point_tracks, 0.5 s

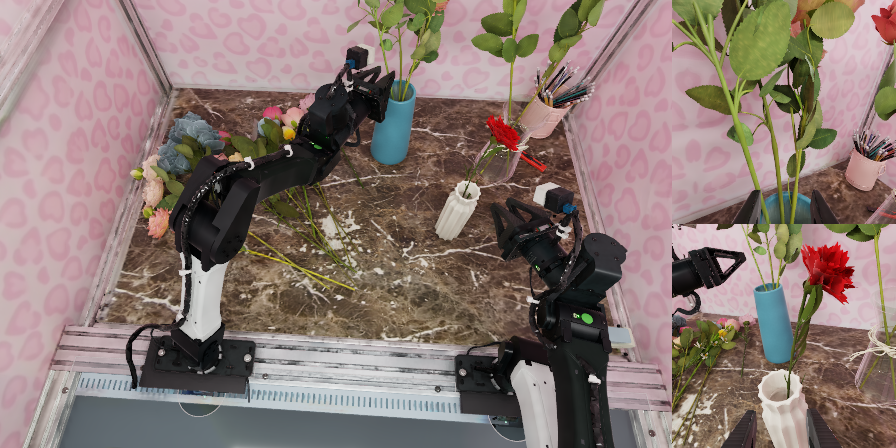R 305 -30 731, -38 -75 55, 92 -26 29, 32. L 96 -300 813, 59 -75 29, 79 47 -40, 32. Camera 871, 0 -46 -89
0: (548.8, 260.1, 0.665)
1: (492.7, 211.1, 0.723)
2: (516.0, 203.8, 0.738)
10: (349.1, 115.0, 0.777)
11: (394.7, 79.0, 0.802)
12: (373.2, 70.8, 0.823)

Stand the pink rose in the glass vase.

0: (548.7, 260.0, 0.666)
1: (492.8, 211.0, 0.724)
2: (515.9, 203.8, 0.739)
10: (335.9, 119.8, 0.744)
11: (383.8, 79.6, 0.763)
12: (361.4, 70.7, 0.783)
